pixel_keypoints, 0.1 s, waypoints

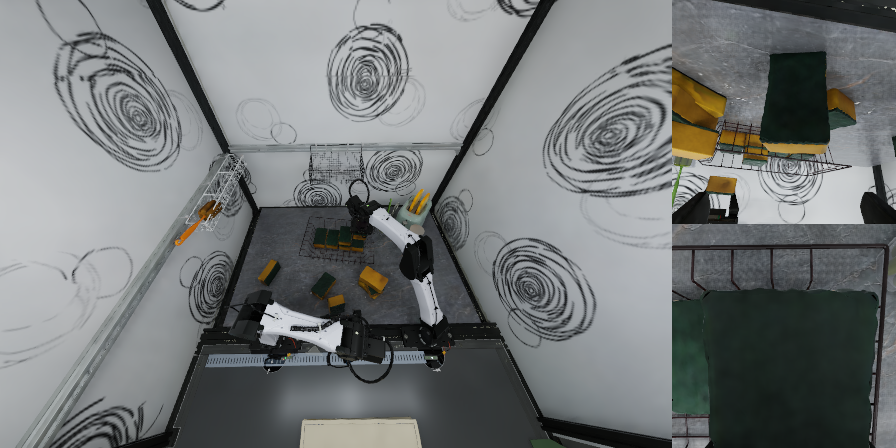R 122 34 941, 4 33 94, 99 11 -8, 52. L 17 325 674, -3 3 100, -99 14 -3, 89. Camera 889, 0 -64 -77

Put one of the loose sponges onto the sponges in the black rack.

R526498499520510498528511501 L507662514487638507519630515
